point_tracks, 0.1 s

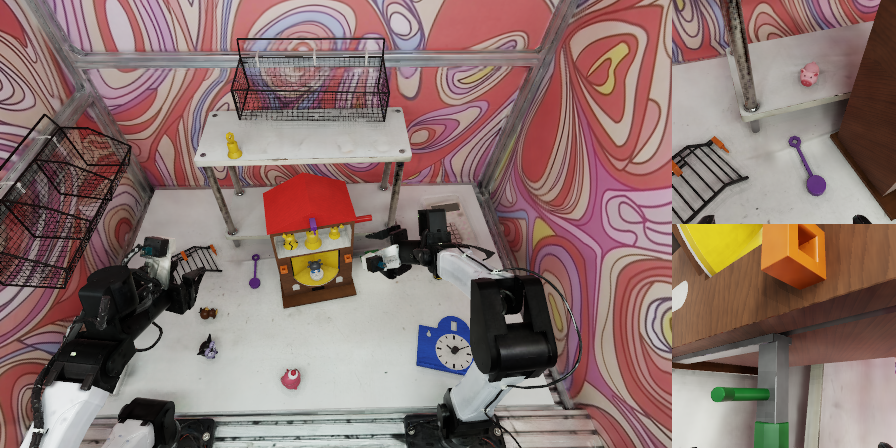R 95 68 903, -73 2 68, -16 -98 -14, 70. L -307 94 723, 23 -42 88, 97 19 -16, 55. Camera 873, -1 -63 -78
0: (414.2, 251.9, 0.822)
1: (375.4, 267.3, 0.909)
2: (370.3, 233.5, 0.897)
10: (145.7, 306.6, 0.618)
11: (203.3, 273.7, 0.717)
12: (170.3, 266.0, 0.729)

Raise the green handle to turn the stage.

0: (414.5, 253.9, 0.828)
1: (376.7, 268.9, 0.918)
2: (372.1, 235.2, 0.907)
10: (145.7, 306.5, 0.618)
11: (203.5, 273.7, 0.717)
12: (170.1, 265.9, 0.729)
